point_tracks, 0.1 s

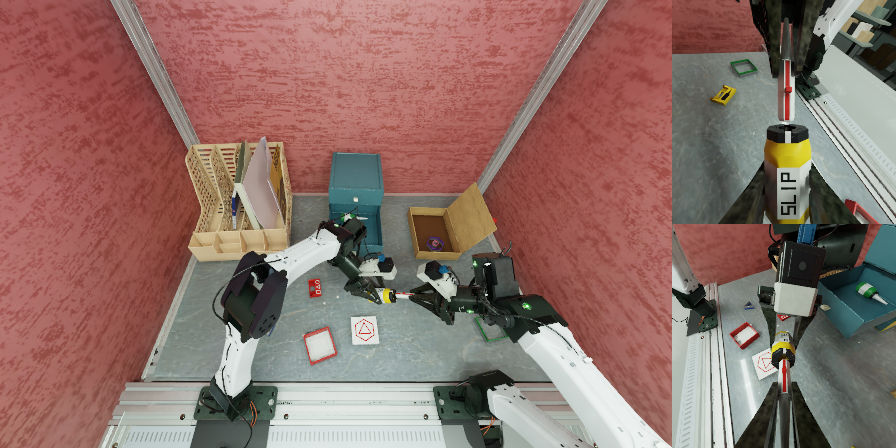R 198 180 630, -79 11 61, 40 -66 64, 13. L 120 196 691, 69 72 9, -47 53 -71, 38. Camera 799, 1 -63 -78
0: (467.9, 299.5, 0.557)
1: (413.6, 301.6, 0.619)
2: (416.2, 290.6, 0.640)
10: (349.7, 264.4, 0.680)
11: (375.8, 303.1, 0.671)
12: (383.0, 287.7, 0.712)

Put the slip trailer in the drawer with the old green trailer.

0: (467.0, 299.9, 0.560)
1: (413.5, 300.0, 0.626)
2: (415.0, 293.3, 0.639)
10: (349.9, 264.3, 0.680)
11: (378.3, 297.9, 0.684)
12: (380.8, 292.6, 0.698)
